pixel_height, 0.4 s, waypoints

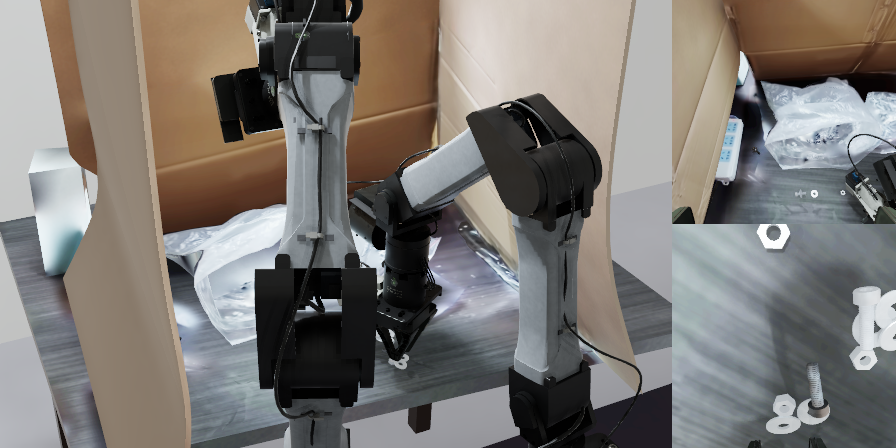R 89 814 1095, -2 100 3, 57 -1 82, 24. L -77 420 998, -33 54 77, 92 0 39, 92. Camera 844, 0 49 87, 100 0 0

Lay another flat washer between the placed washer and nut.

R401358014495500496500 L266112424500500500500
